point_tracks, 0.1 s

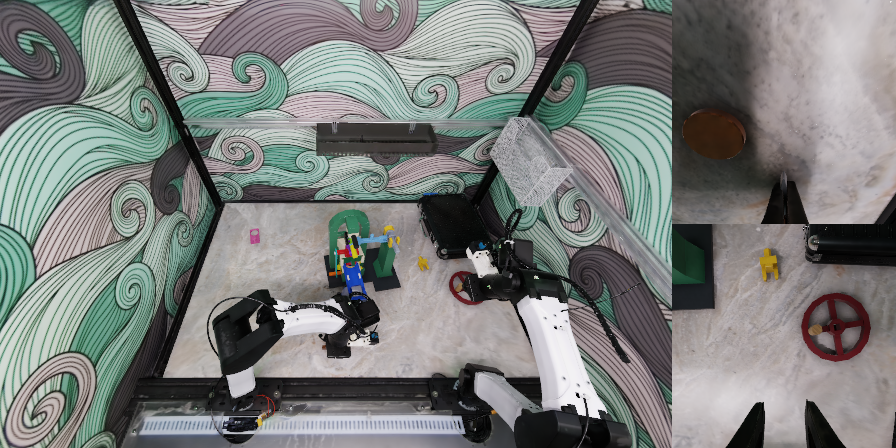R 376 173 766, -7 22 97, 99 -11 9, 29. L -1 370 829, -8 64 76, 3 77 -64, 4. Camera 887, 0 -64 -76
0: (498.3, 285.9, 0.650)
1: (462.4, 287.0, 0.764)
2: (479.0, 284.8, 0.769)
10: (339.6, 333.1, 0.737)
11: (335.9, 350.8, 0.821)
12: (335.7, 342.5, 0.836)

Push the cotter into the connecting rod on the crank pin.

0: (498.3, 286.0, 0.650)
1: (462.1, 287.1, 0.764)
2: (479.1, 284.8, 0.769)
10: (339.7, 332.6, 0.734)
11: (336.0, 349.7, 0.819)
12: (335.8, 342.7, 0.831)
